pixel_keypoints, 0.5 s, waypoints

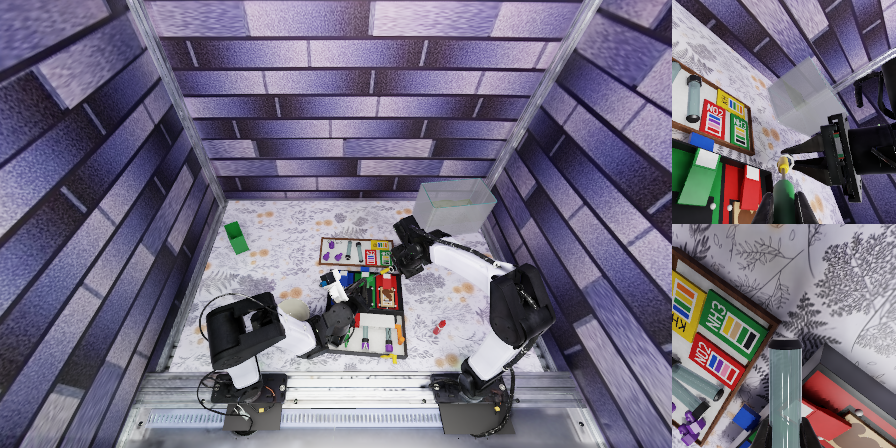R 210 143 920, -13 38 92, 44 85 -29, 16. L 78 177 819, 47 -61 64, 58 -34 -74, 14. Camera 886, 0 -65 -76

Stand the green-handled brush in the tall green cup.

R574549501559559498562567503 L512632473526585505523590489
